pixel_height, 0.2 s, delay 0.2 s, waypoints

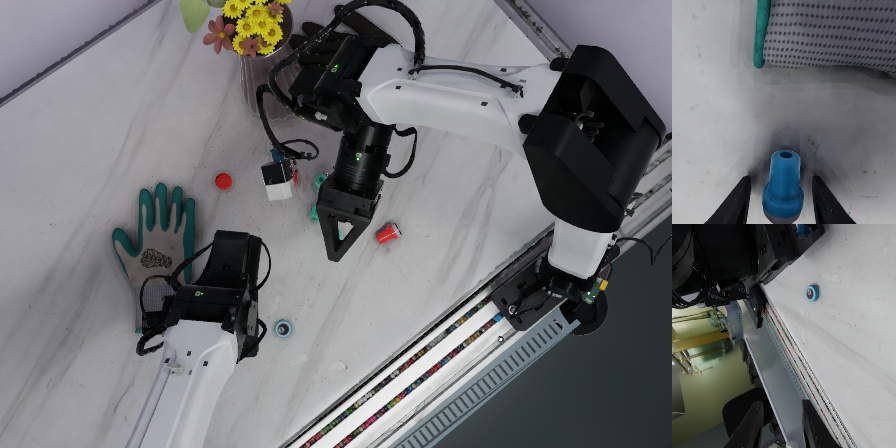R 2 636 86, -23 51 -83, 21 86 47, 30. L -150 758 -10, -15 99 -4, -5 3 100, 46. Camera 773, 0 98 18, 100 0 0

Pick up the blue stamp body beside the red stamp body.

R346248152497490506507 L236318019501500499467
